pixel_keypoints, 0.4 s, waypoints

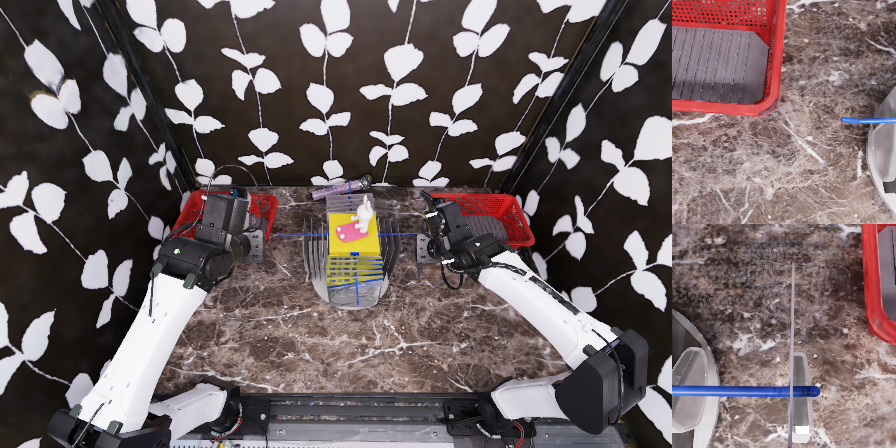R 234 53 821, -1 -3 100, 100 -2 1, 2. L -193 36 718, 0 -9 100, 100 2 0, 60. Camera 874, 1 -63 -78

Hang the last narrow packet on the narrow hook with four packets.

R585539504568531503574531503 L396537500433525500394523500
